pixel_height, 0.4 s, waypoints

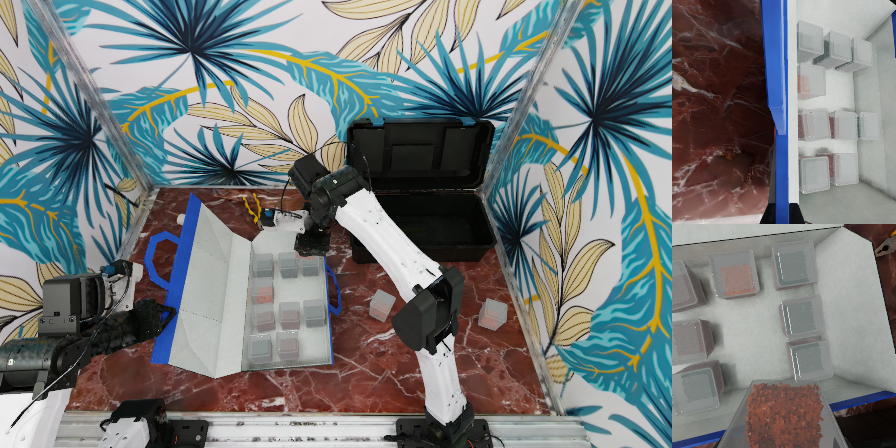R -63 652 461, -32 93 18, 10 -16 98, 50. L -315 639 286, 34 73 60, 88 -47 7, 5. Camera 884, 1 78 62, 100 -1 0

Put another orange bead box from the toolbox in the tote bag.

R288256192491490493489 L169313245500500500495
